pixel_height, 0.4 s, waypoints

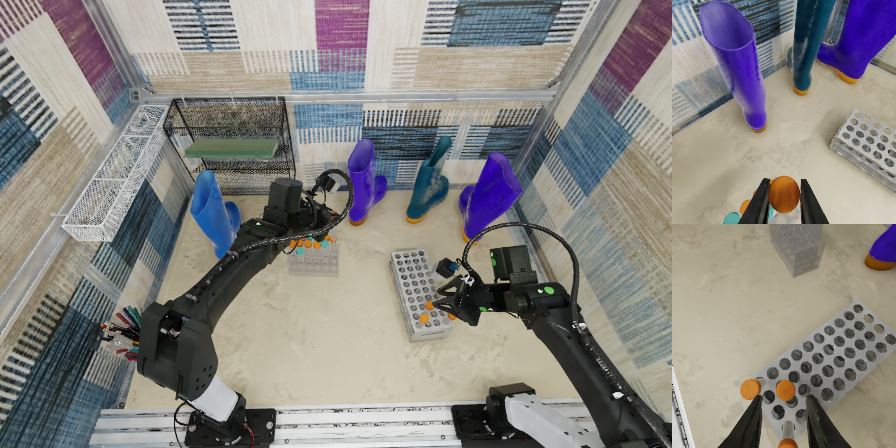R 236 711 345, -62 71 34, 48 0 88, 32. L -16 631 535, 60 51 62, 72 -2 -69, 20. Camera 889, -1 78 62, 100 1 0

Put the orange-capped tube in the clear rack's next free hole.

R437297171501501501501 L333224214503500499499
